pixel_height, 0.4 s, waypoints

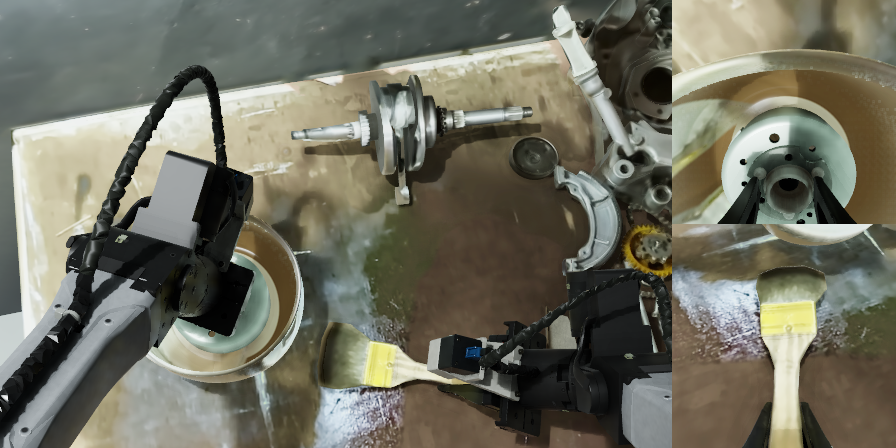R 120 808 118, -73 67 12, 16 0 99, 21. L -124 767 201, 8 98 21, 93 0 -36, 40. Camera 822, 0 94 33, 100 0 0

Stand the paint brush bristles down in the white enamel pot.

R453376025500500500479 L215285065501500499460
